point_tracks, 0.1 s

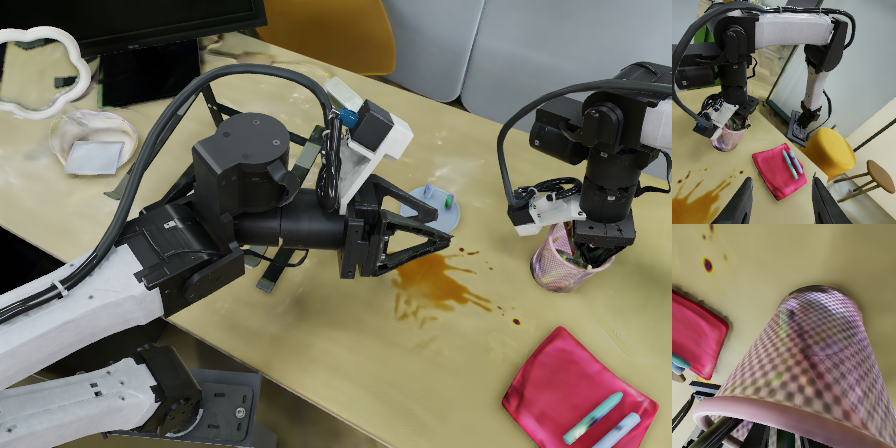R 359 46 662, 19 73 66, 30 -68 67, 19. L 92 3 459, 99 6 11, 6 54 -84, 41. Camera 695, -4 -49 -87
0: (608.9, 189.9, 0.583)
1: (593.0, 266.8, 0.649)
2: (591.4, 246.6, 0.675)
10: (307.0, 218.7, 0.446)
11: (438.0, 244.8, 0.434)
12: (423.7, 210.8, 0.485)

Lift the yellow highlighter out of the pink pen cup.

0: (610.5, 188.9, 0.579)
1: (593.8, 265.9, 0.646)
2: (592.2, 244.8, 0.673)
10: (307.1, 218.5, 0.446)
11: (438.2, 244.7, 0.433)
12: (423.7, 210.4, 0.485)
